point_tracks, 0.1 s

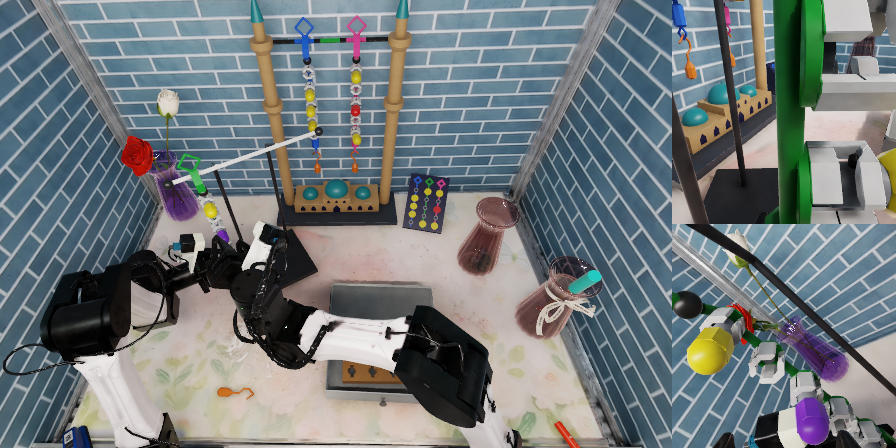R -209 39 702, -48 -68 56, 61 21 76, 50. L -253 78 870, 88 -37 29, 47 67 -58, 20. Camera 847, -3 -65 -76
0: (250.2, 292.2, 0.634)
1: (213.8, 241.2, 0.675)
2: (243.8, 247.0, 0.729)
10: (181.8, 276.6, 0.835)
11: (234.1, 262.0, 0.859)
12: (229.1, 250.3, 0.881)

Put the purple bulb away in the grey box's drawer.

0: (249.0, 298.9, 0.652)
1: (214.3, 249.2, 0.696)
2: (244.5, 254.2, 0.748)
10: (181.7, 276.6, 0.835)
11: (233.3, 260.2, 0.862)
12: (229.8, 252.0, 0.878)
